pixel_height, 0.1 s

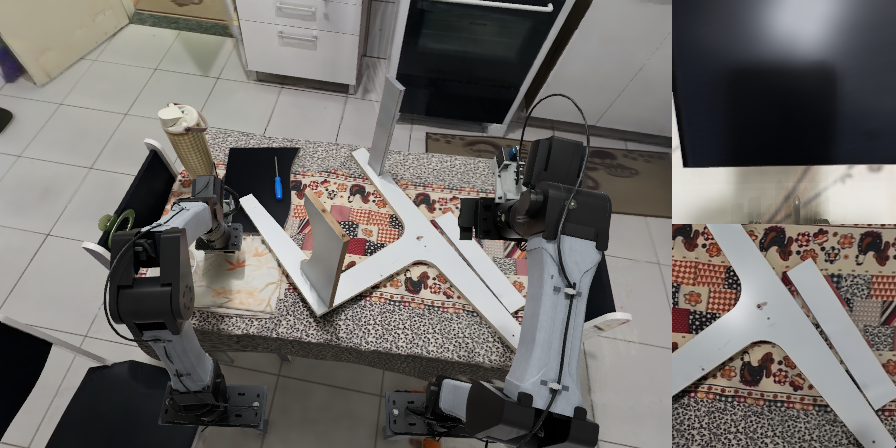R 282 582 358, 1 88 48, 100 0 -2, 92. L -252 877 455, 0 98 20, 100 0 0, 25. Camera 891, 2 86 51, 100 -2 0

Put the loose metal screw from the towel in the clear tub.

R488222309500500500500 L228249012499500499501
